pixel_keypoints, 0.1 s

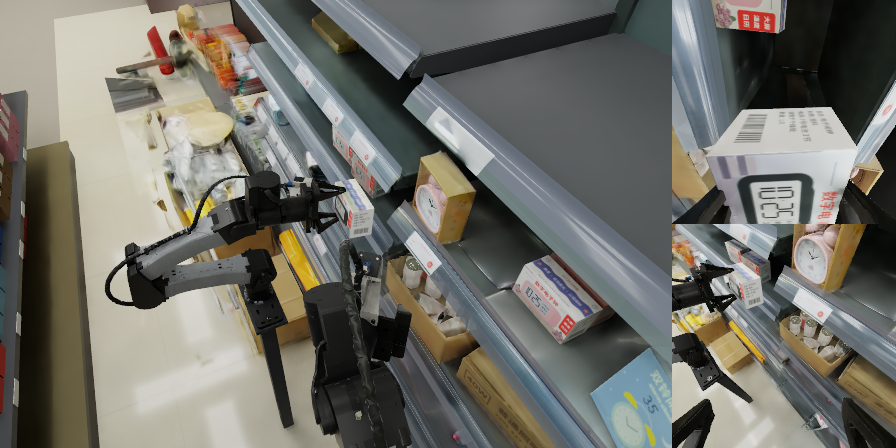R 49 123 680, 25 -28 93, 96 19 -20, 92. L 8 -47 1028, 95 -14 27, 6 -78 -62, 72. Camera 823, 0 -68 -73

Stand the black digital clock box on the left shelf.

R515682500496608501569633499 L461474517511440532507481521
